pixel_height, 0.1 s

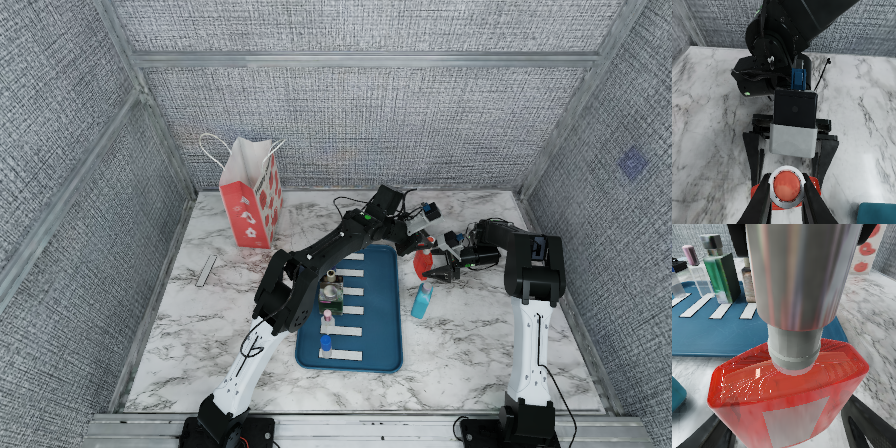R 244 851 545, -97 25 1, 1 0 100, 72. L 233 752 545, 85 52 7, 9 -1 -100, 22. Camera 896, -1 78 63, 100 1 0

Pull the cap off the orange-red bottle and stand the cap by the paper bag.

R425270017497496490459 L431233186503502494478
